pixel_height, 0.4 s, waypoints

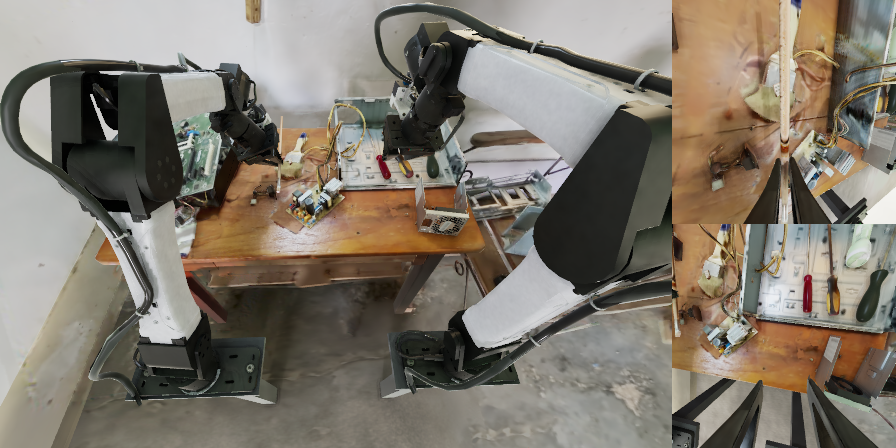R 133 378 448, -15 93 34, 98 10 18, 43. L -138 472 531, 40 87 27, 90 -43 4, 7. Camera 560, 2 81 58, 100 -2 0

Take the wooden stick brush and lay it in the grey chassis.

R367155177510509522501 L297173119501502445493
